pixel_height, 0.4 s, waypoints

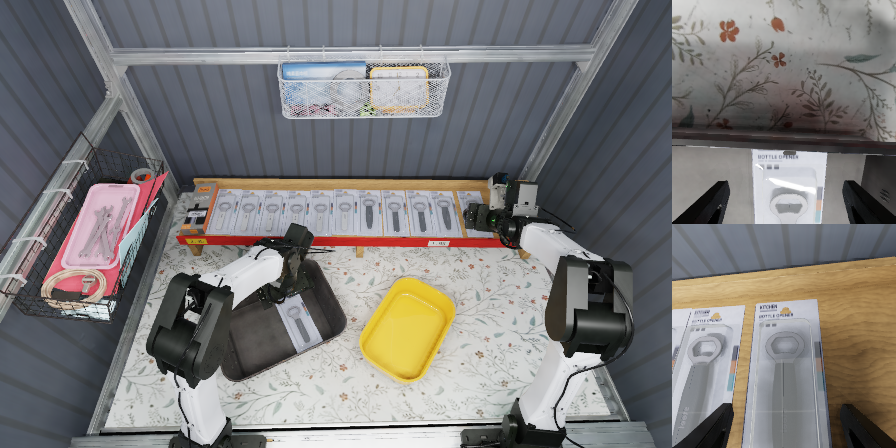R 384 776 644, -8 68 73, 99 14 -2, 76. L -137 856 455, -12 97 20, 88 1 47, 83. Camera 902, -1 78 62, 100 1 0

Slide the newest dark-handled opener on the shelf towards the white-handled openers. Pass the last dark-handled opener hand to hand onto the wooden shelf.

R477210125497499507499 L287296015500501500501
